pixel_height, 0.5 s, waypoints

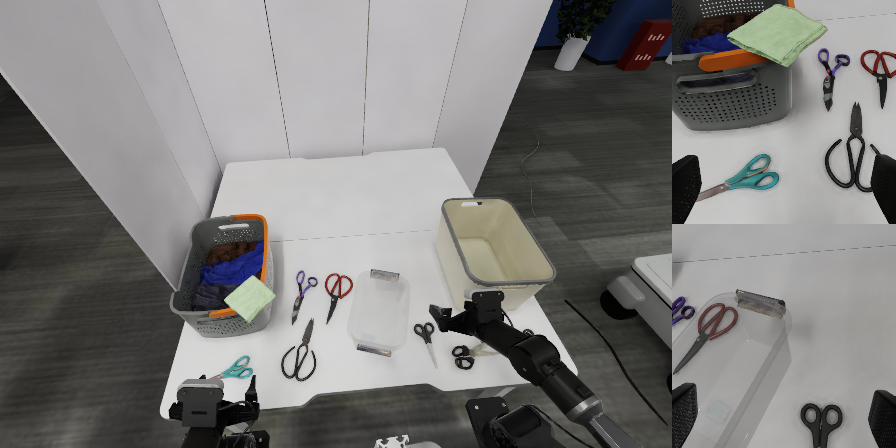R 268 686 355, -33 59 74, 94 26 21, 96. L -247 685 190, -3 53 85, 100 7 -1, 100. Camera 936, -2 73 69, 100 3 0

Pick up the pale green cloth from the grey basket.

R418301251492493530496
